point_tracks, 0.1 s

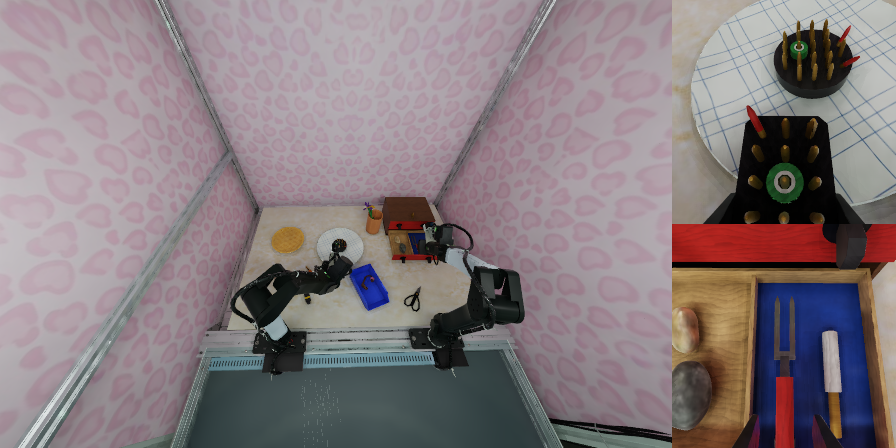R 424 105 948, 0 0 100, 100 0 0, 30. L -10 187 919, 1 -19 98, 100 7 1, 48. Camera 887, -1 -64 -77
0: (434.6, 248.6, 0.828)
1: (417.2, 245.4, 0.948)
2: (427.2, 245.4, 0.948)
10: (333.3, 274.4, 0.801)
11: (340.9, 263.7, 0.919)
12: (326.7, 262.7, 0.919)

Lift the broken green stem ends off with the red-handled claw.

0: (432.2, 248.7, 0.845)
1: (415.5, 245.1, 0.966)
2: (425.4, 245.0, 0.965)
10: (333.3, 274.4, 0.801)
11: (339.7, 263.6, 0.919)
12: (327.9, 262.8, 0.919)
